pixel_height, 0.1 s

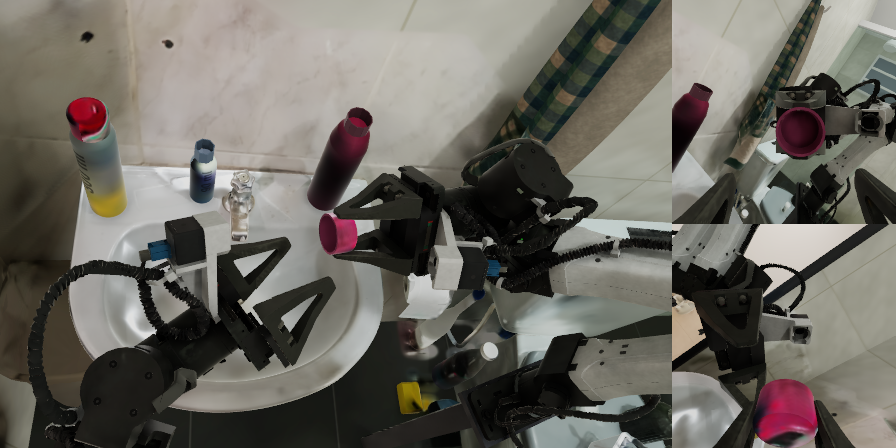R 125 432 232, -94 -7 -33, -14 -82 56, 40. L 85 457 202, 75 -24 61, 39 -59 -71, 84. Camera 701, 23 85 47, 97 -26 0

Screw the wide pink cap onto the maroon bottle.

R354217269504516487460 L293272246501501499501
